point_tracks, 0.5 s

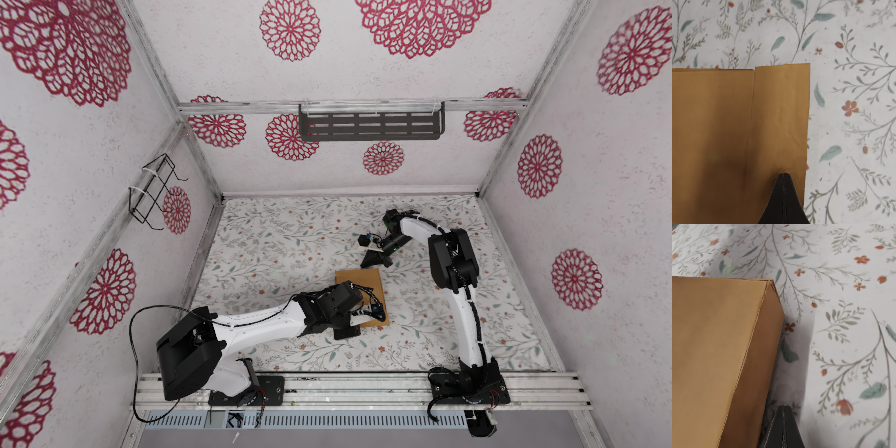R 99 145 987, -73 62 29, -24 -63 74, 0. L 63 282 808, 52 36 78, 12 86 -49, 0. Camera 891, -2 -63 -78
0: (390.4, 244.6, 0.952)
1: (364.9, 266.9, 0.980)
2: (363.1, 262.8, 0.994)
10: (336.3, 316.9, 0.715)
11: (358.1, 324.7, 0.803)
12: (357.0, 317.6, 0.813)

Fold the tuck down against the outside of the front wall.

0: (390.3, 243.8, 0.953)
1: (365.4, 266.6, 0.983)
2: (363.6, 262.5, 0.997)
10: (341.6, 318.3, 0.702)
11: (359.9, 324.1, 0.797)
12: (358.5, 316.9, 0.806)
